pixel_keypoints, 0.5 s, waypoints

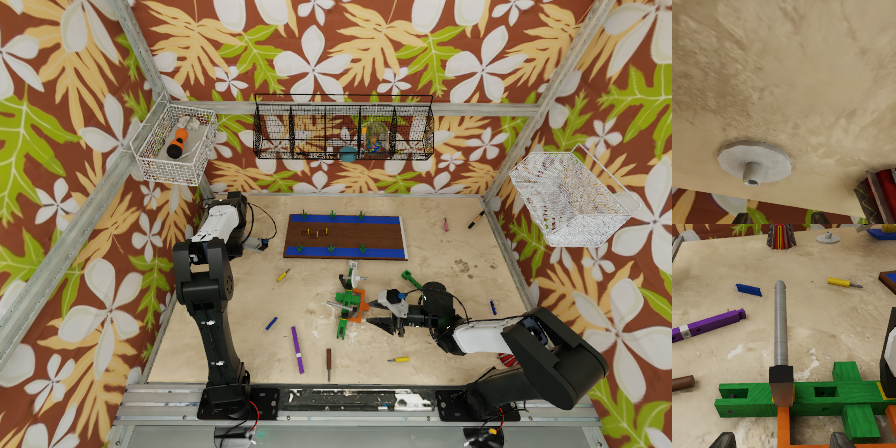R 100 248 810, -94 3 33, 20 -75 63, 45. L -356 100 954, -39 57 73, 19 82 -54, 30. Camera 874, 1 -63 -78

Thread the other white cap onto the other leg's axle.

R581638496536646497538618489 L395508514385550499387527509
